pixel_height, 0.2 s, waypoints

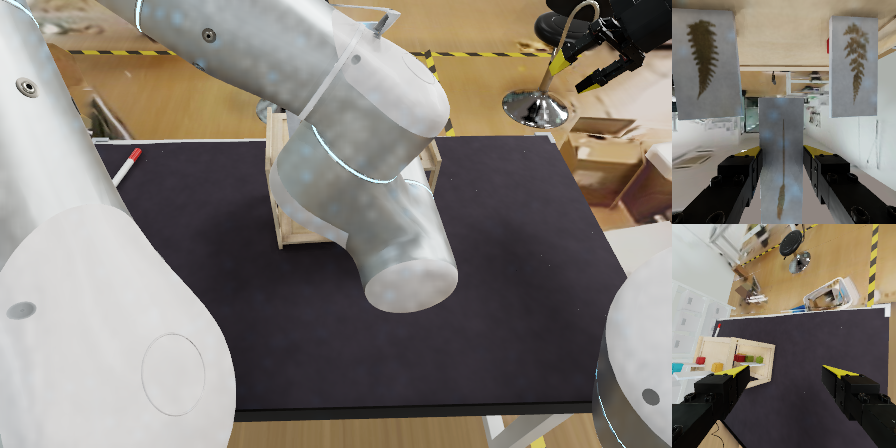R 429 437 718, -56 81 18, 83 54 17, 86. L 38 381 597, -11 -2 99, -99 -3 -11, 45. Camera 740, 0 77 64, 100 0 0

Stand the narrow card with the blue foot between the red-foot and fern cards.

R566076303500500500501 L352109311511504499455
